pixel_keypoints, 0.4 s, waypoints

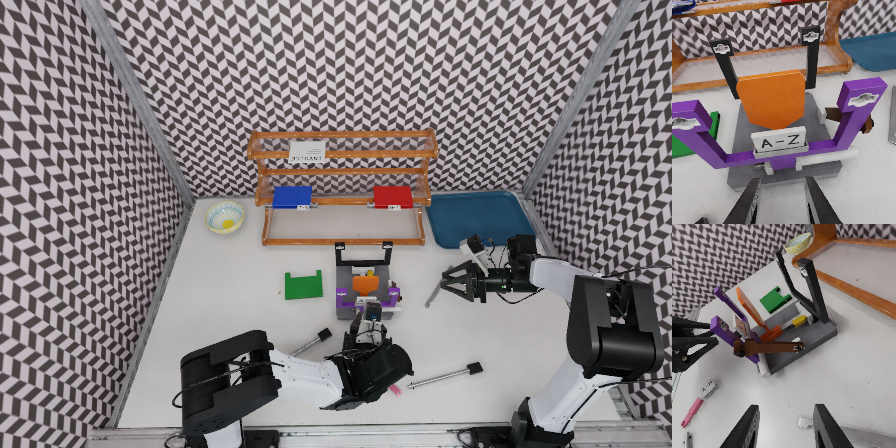R 274 140 866, -91 7 41, 35 -39 85, 40. L 73 222 824, 9 -52 85, 99 12 -3, 33. Camera 875, -2 -63 -77

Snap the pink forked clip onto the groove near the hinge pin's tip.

R663584500609595496611574504 L520708470544668477529649482
